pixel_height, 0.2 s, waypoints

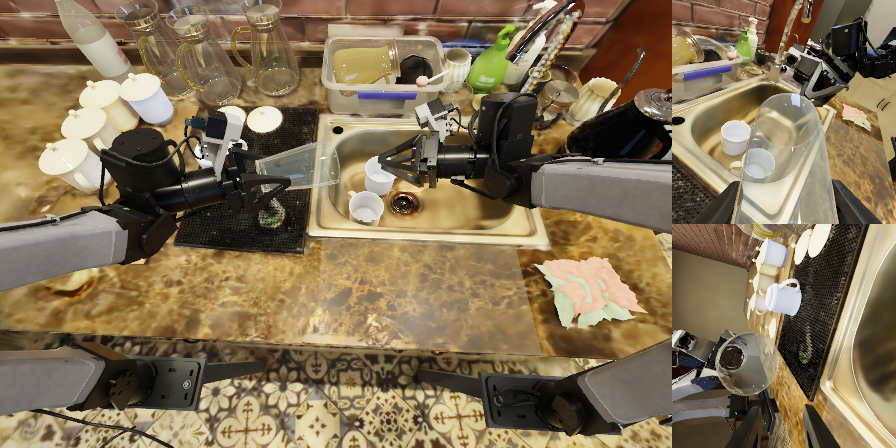R 87 413 321, -93 28 23, 33 92 20, 31. L -107 389 283, 91 18 37, 41 -32 -85, 63. Camera 734, -2 90 43, 100 2 0

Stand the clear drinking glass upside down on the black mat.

R391179261491506476501 L266181326497490521460
